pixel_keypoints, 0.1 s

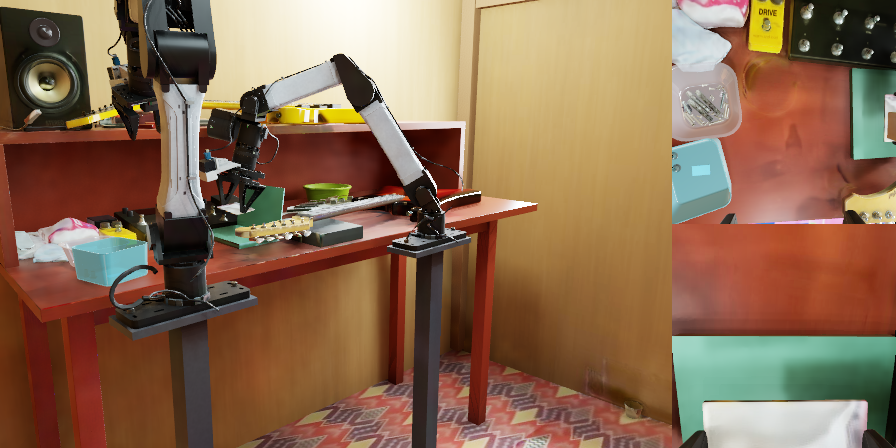R -244 -48 1309, -24 97 9, -70 -23 68, 79. L -374 -184 1073, -20 76 62, 70 -34 63, 55. Camera 312, 0 -98 -21

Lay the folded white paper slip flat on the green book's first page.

R410400500411479500389468496 L310276500328354498295366502
